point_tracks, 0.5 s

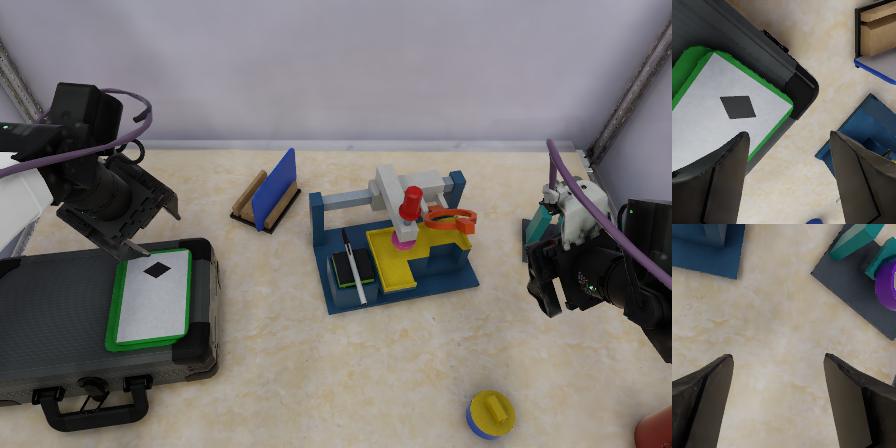R 310 73 665, -16 -16 97, 91 -40 8, 65. L -258 9 665, -6 21 98, 58 -79 21, 60. Camera 719, 2 -61 -79
0: (617.4, 302.9, 0.548)
1: (528.2, 287.6, 0.661)
2: (581.0, 262.8, 0.668)
10: (121.7, 210.0, 0.547)
11: (172.8, 208.5, 0.673)
12: (135.8, 252.9, 0.656)

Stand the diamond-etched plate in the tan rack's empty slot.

0: (511.3, 337.1, 0.544)
1: (420.0, 319.9, 0.631)
2: (439.8, 269.7, 0.625)
10: (84.7, 230.5, 0.545)
11: (102.6, 256.5, 0.662)
12: (91.3, 313.7, 0.608)
